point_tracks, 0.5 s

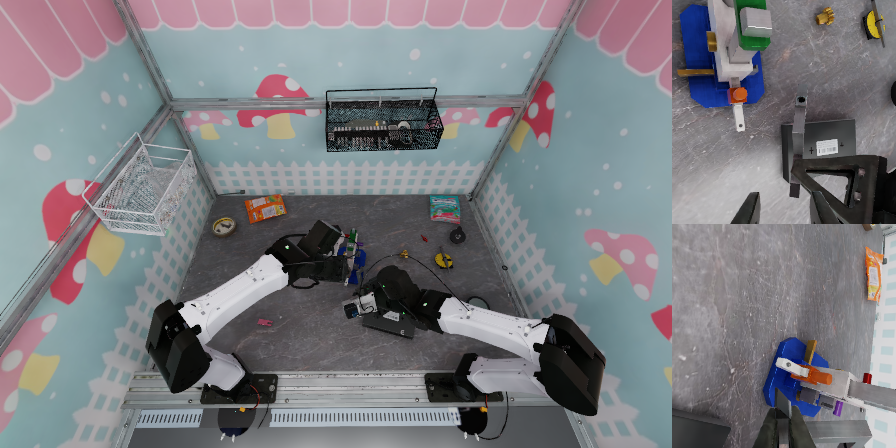R 71 199 814, -59 3 81, -22 -97 -12, 8. L 20 135 773, 50 28 82, 86 -5 -51, 31. Camera 876, 0 -63 -78
0: (390.2, 299.2, 0.716)
1: (360.9, 295.8, 0.815)
2: (359.0, 286.9, 0.812)
10: (319.6, 265.3, 0.675)
11: (351.1, 272.6, 0.760)
12: (335.4, 271.8, 0.786)

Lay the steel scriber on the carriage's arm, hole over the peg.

0: (386.6, 296.7, 0.710)
1: (352.6, 291.0, 0.797)
2: (351.6, 284.6, 0.793)
10: (319.5, 265.4, 0.675)
11: (351.1, 272.7, 0.760)
12: (335.3, 271.9, 0.786)
